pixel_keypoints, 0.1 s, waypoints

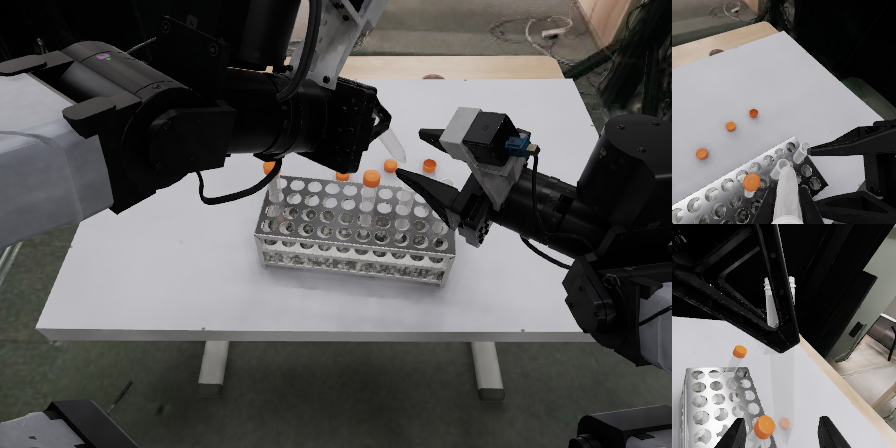R 83 -67 472, -81 -43 41, 51 -85 13, 45. L 35 -98 443, 64 -13 75, 73 40 -55, 15. Camera 549, 0 -59 -81

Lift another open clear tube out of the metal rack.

R688463506556435506588350507 L444337499545350510528341492
